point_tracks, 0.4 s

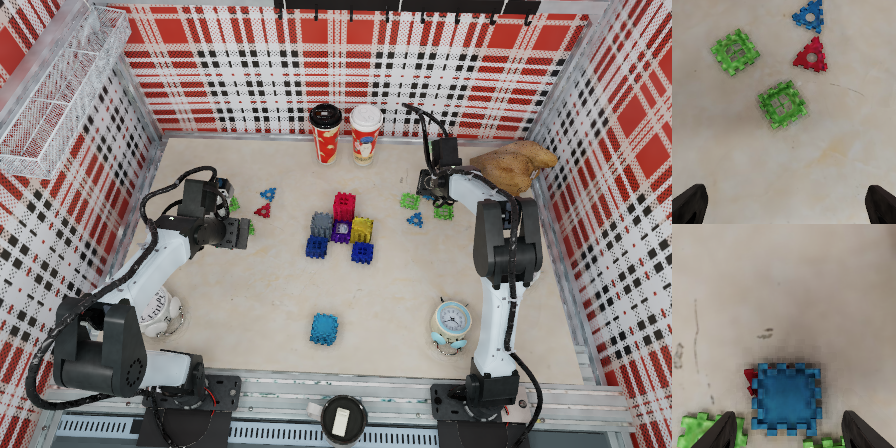R 274 -101 1135, 9 -2 100, 98 19 -9, 63. L -255 13 970, 8 -1 100, 99 13 -8, 92. Camera 942, 0 -55 -84
0: (442.9, 183.9, 1.016)
1: (420.7, 184.6, 1.139)
2: (450.9, 189.9, 1.132)
10: (207.5, 230.9, 0.851)
11: (250.6, 232.8, 0.966)
12: (204.6, 226.5, 0.975)

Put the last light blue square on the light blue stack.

0: (438.9, 189.0, 1.043)
1: (418.4, 188.7, 1.167)
2: (448.2, 193.7, 1.158)
